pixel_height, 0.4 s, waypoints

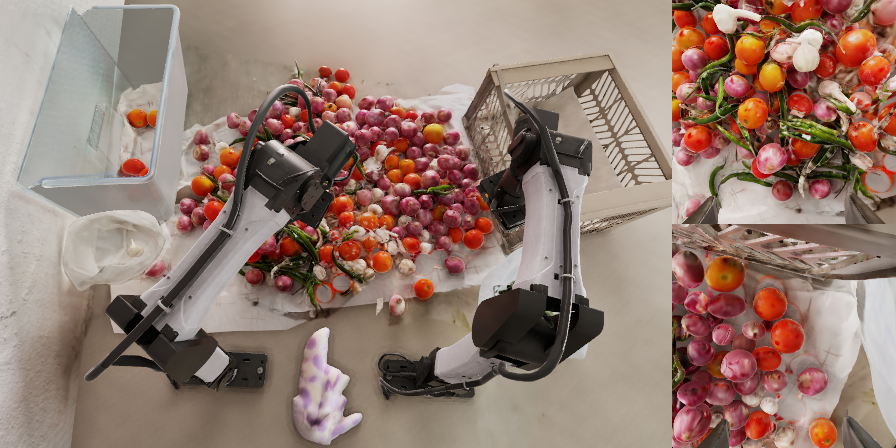R 342 647 264, 20 98 2, 38 -6 -92, 61. L -68 593 266, -12 93 35, 87 26 -41, 67. Camera 837, 1 94 34, 100 -1 0

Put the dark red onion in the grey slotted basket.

R474238140482509514501 L350238187487559517501
